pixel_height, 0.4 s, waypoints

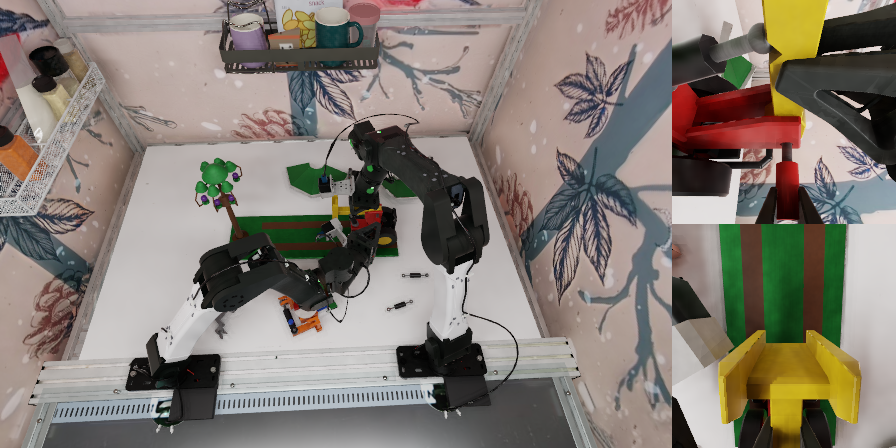R 51 762 555, -26 96 0, -2 0 100, 16. L 105 769 502, 55 0 83, 0 -100 0, 13. Camera 893, 0 83 55, 100 0 0

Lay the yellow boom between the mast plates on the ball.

R354209131500500500484 L375222124500499500487
